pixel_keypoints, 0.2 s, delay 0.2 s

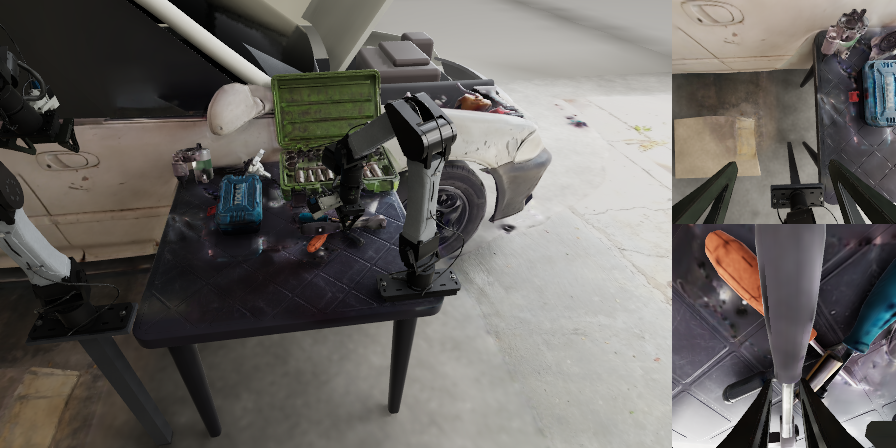R 27 1 1087, -9 79 60, -28 -60 75, 30. L -649 -173 871, -5 42 91, 99 -8 9, 92. Camera 730, 0 -77 -64

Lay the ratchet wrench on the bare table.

R515448501512506504508494498 L183335500
